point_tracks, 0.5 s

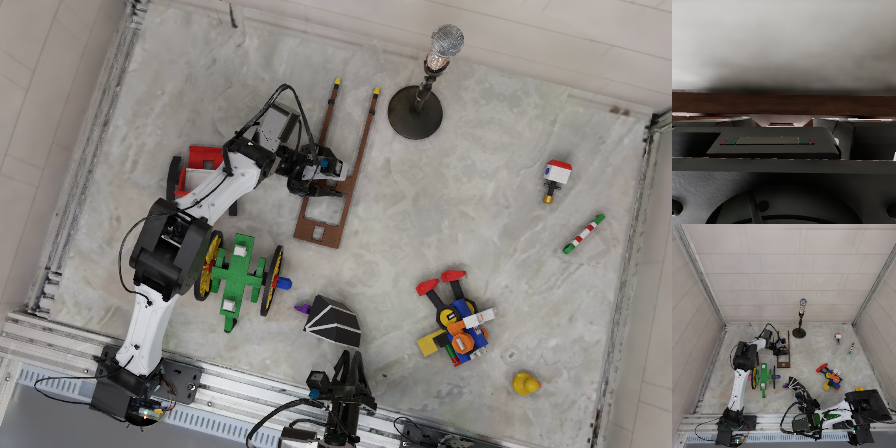R 30 253 1044, 17 -86 47, -86 11 50, 22. L 6 -87 1145, 83 28 48, 24 -96 13, 50. Camera 1139, 0 -13 -99
0: (341.5, 423.4, 0.987)
1: (361.6, 357.8, 1.033)
2: (342.3, 357.5, 1.054)
10: (288.1, 162.9, 1.088)
11: (342.9, 166.0, 1.150)
12: (334.6, 198.3, 1.140)

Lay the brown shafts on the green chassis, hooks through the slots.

0: (341.5, 423.4, 0.986)
1: (361.6, 357.8, 1.033)
2: (342.4, 357.5, 1.054)
10: (288.2, 163.0, 1.088)
11: (341.4, 172.9, 1.147)
12: (336.5, 191.8, 1.142)
